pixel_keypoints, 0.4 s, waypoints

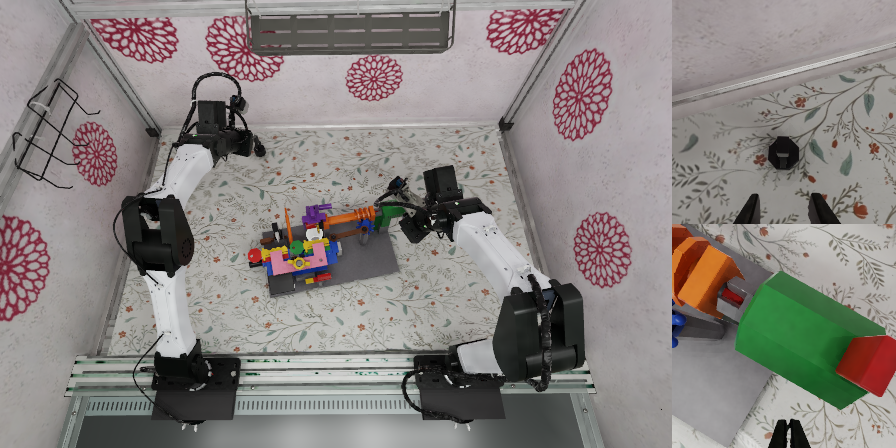R 173 -5 869, -30 6 95, 75 -61 28, 0. L -257 -245 993, 20 -31 93, 96 24 -12, 29. Camera 905, -2 -44 -90

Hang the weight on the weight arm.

R595492500 L391381512419376511406372510
